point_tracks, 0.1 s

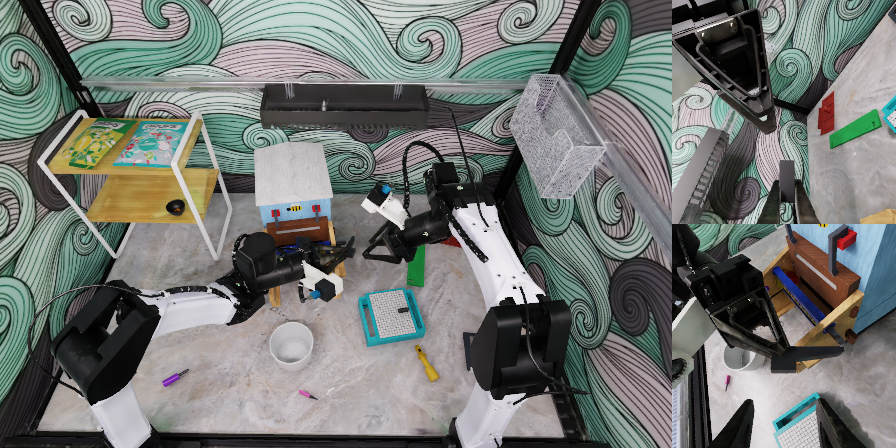R 73 48 781, -77 33 54, 34 -49 80, 44. L 14 62 808, 93 -24 29, 7 86 50, 9. Camera 885, 0 -65 -76
0: (424.5, 228.3, 0.717)
1: (367.3, 256.3, 0.756)
2: (375.7, 239.3, 0.807)
10: (287.7, 268.8, 0.773)
11: (342.8, 258.8, 0.815)
12: (342.0, 247.4, 0.801)

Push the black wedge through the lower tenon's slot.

0: (423.5, 228.5, 0.717)
1: (366.2, 256.1, 0.756)
2: (375.0, 238.7, 0.808)
10: (286.1, 270.6, 0.778)
11: (340.8, 259.1, 0.818)
12: (340.3, 251.2, 0.808)
